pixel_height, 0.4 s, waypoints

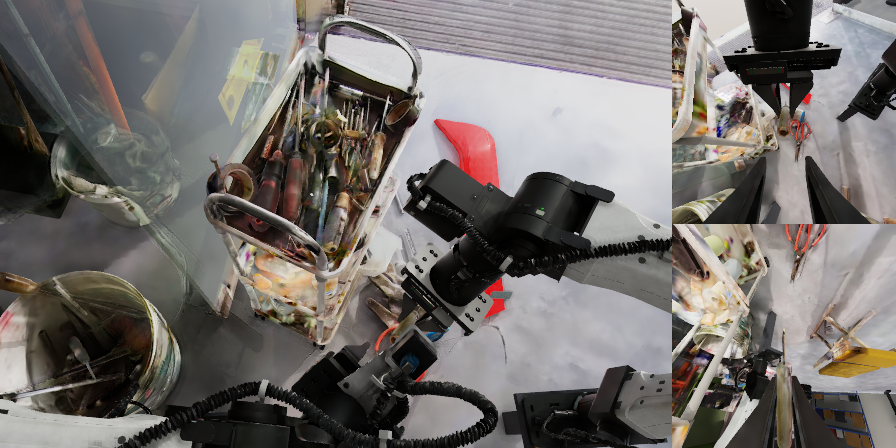R 116 591 134, -38 88 -27, 71 9 -70, 15. L 65 545 73, 46 66 60, 70 15 -70, 40. Camera 1044, 3 91 41, 100 -4 0

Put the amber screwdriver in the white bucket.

R412325466499498506485 L399344500506498490501
